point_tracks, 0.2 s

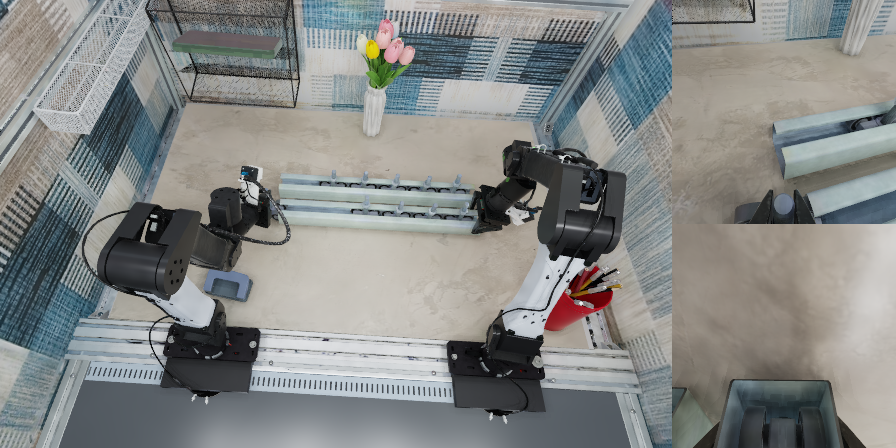R 359 -7 1001, -28 48 83, -6 86 -51, 55. L -173 -76 959, 33 -56 76, 94 27 -21, 11. Camera 877, 2 -51 -86
0: (504.4, 196.2, 0.901)
1: (473.0, 209.1, 1.020)
2: (476.7, 233.9, 0.981)
10: (241.2, 220.3, 0.868)
11: (271.8, 195.0, 0.955)
12: (260.6, 191.8, 0.962)

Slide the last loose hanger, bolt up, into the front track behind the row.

0: (503.3, 196.9, 0.904)
1: (472.9, 211.6, 1.021)
2: (476.2, 232.9, 0.987)
10: (250.0, 222.6, 0.869)
11: (271.3, 194.8, 0.962)
12: (263.6, 193.8, 0.964)
